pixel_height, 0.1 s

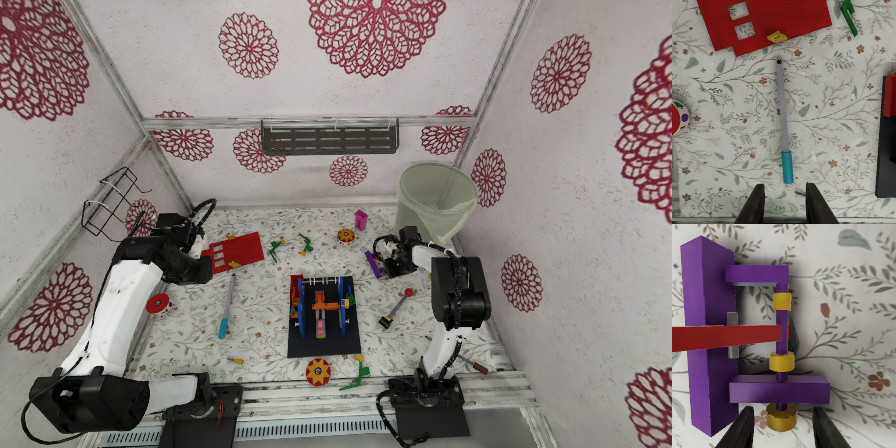R 211 857 512, -19 94 29, 94 9 32, 40. L -363 650 370, 0 95 31, 100 -1 4, 25. Camera 884, 0 76 65, 100 0 0

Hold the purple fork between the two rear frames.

R391273017500501499501 L204276234
